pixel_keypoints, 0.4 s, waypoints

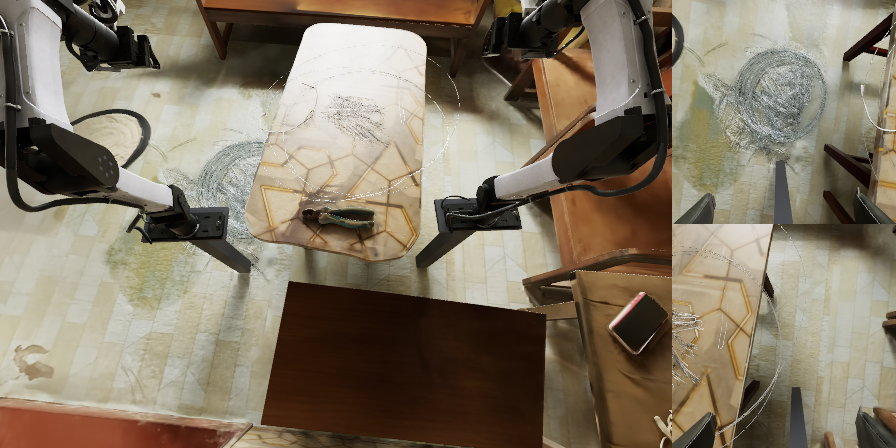R 372 -376 667, -5 -11 99, 100 1 5, 83. L -435 -344 662, 2 -8 100, 100 -5 -3, 83. Camera 785, 0 -34 -94

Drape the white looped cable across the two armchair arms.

R666221540616255534656263532 L281244544341278536301284536
